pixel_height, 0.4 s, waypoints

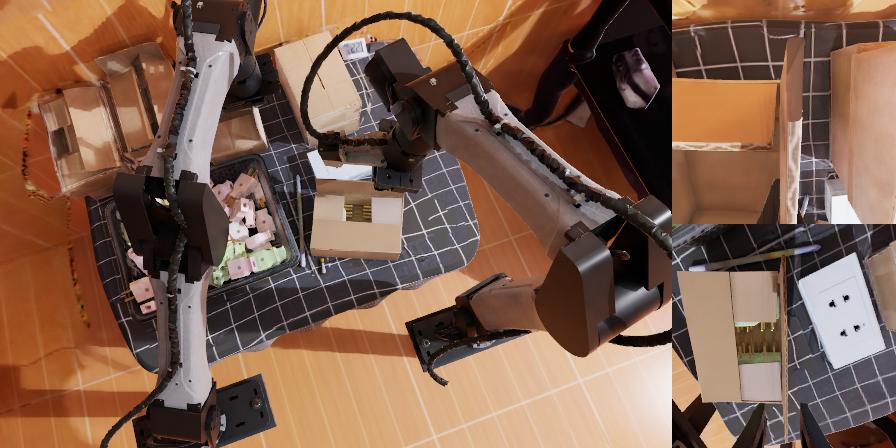R 68 680 299, -22 97 2, 8 0 100, 26. L -142 701 446, 0 98 18, 96 -5 27, 3. Camera 808, 0 95 31, 100 0 0

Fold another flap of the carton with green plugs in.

R380177139499499502501 L255093138508500497499
